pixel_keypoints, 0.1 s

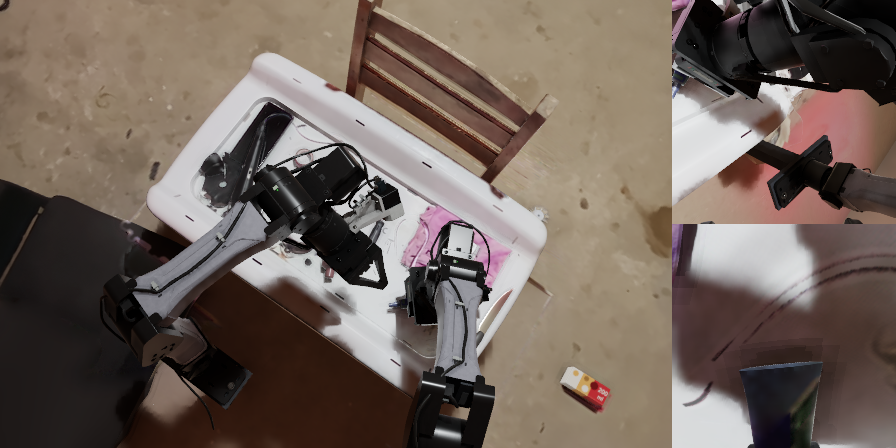R 146 148 1206, -22 26 94, 9 96 -25, 20. L 52 74 977, 59 58 56, 44 35 -83, 59. Camera 1228, 0 -29 -96

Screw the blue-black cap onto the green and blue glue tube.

R600604511579612509580634510 L487505500548590498521556502
